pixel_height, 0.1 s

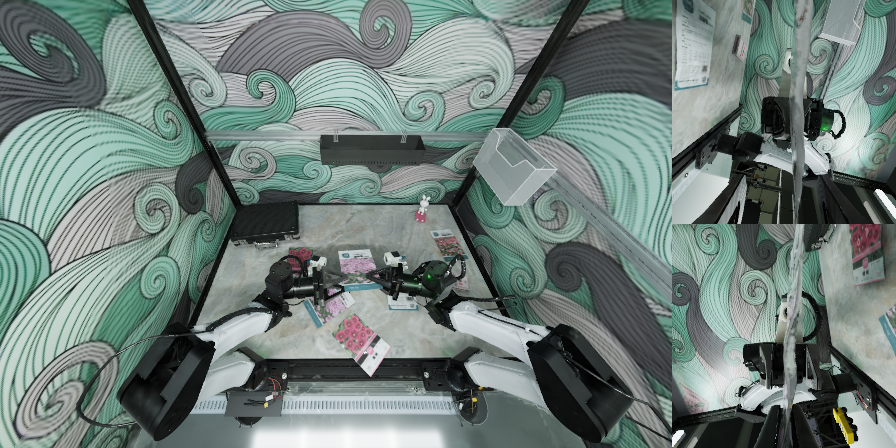R 102 583 281, -98 5 21, 0 98 -20, 5. L 20 591 265, 99 6 13, 3 -97 24, 50. Camera 795, 0 77 64, 100 0 0

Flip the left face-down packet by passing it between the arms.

R370277212500500500495 L346278216504496498501
